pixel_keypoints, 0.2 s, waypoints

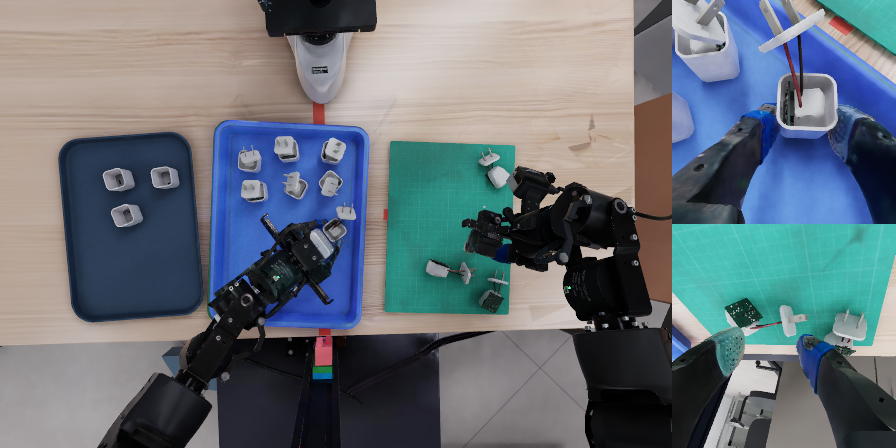R 224 40 648, -28 24 93, 94 26 21, 38. L -8 14 695, 64 -50 58, 61 79 2, 31. Camera 724, 2 3 -100

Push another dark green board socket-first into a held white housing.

R723527510652549513688565505 L443573508499518506492503507
